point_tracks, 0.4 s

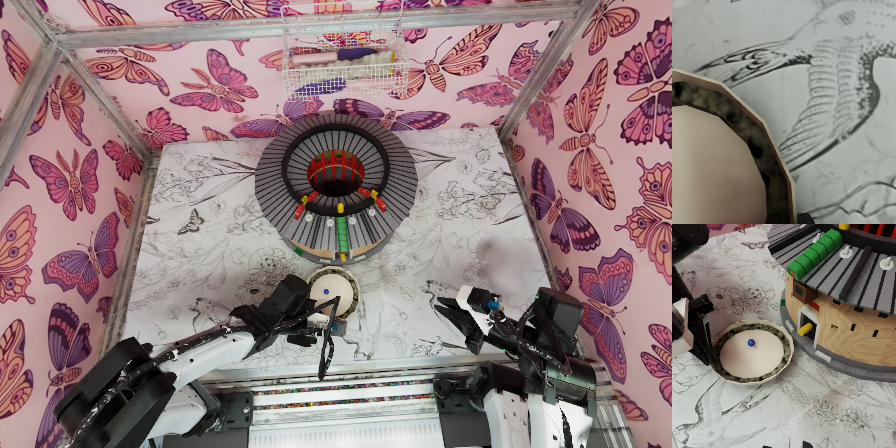R 205 157 652, -78 -29 56, 54 -76 36, 12. L -27 237 816, 61 23 76, -12 97 -20, 6. Camera 869, -1 -44 -90
0: (507.6, 334.5, 0.585)
1: (438.2, 312.3, 0.646)
2: (445.3, 298.3, 0.658)
10: (289.8, 321.0, 0.725)
11: (324.2, 327.1, 0.814)
12: (325.6, 316.0, 0.819)

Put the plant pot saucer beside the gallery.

0: (507.6, 334.4, 0.585)
1: (438.3, 312.2, 0.646)
2: (445.2, 298.4, 0.658)
10: (289.6, 321.8, 0.727)
11: (323.9, 326.8, 0.816)
12: (324.9, 318.3, 0.820)
